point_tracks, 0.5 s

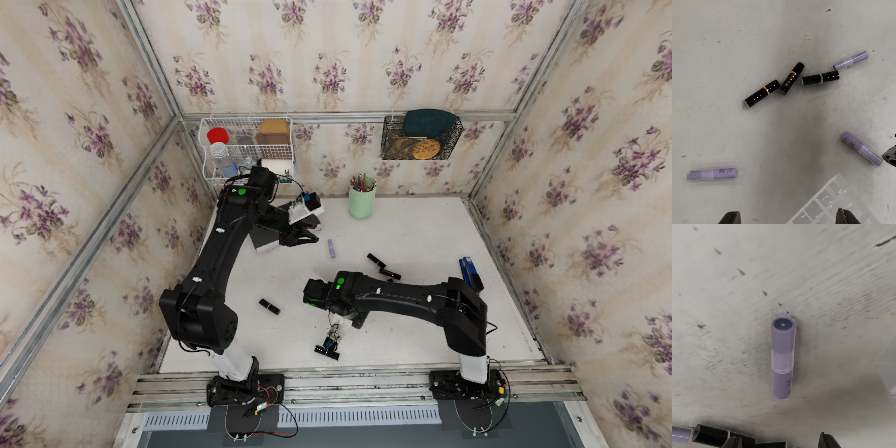R 49 261 809, 16 40 90, -84 -42 34, 38. L -64 23 738, 75 31 58, 16 77 -61, 42. Camera 879, 1 -64 -77
0: (347.5, 307.0, 0.701)
1: (361.2, 317.5, 0.799)
2: (344.3, 307.1, 0.819)
10: (273.2, 218.0, 0.668)
11: (313.7, 241.7, 0.719)
12: (311.3, 223.5, 0.757)

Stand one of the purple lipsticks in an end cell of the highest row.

0: (346.2, 313.7, 0.746)
1: (358.9, 322.8, 0.844)
2: (343.3, 313.0, 0.864)
10: (273.2, 218.1, 0.668)
11: (313.7, 241.6, 0.719)
12: (311.3, 223.6, 0.757)
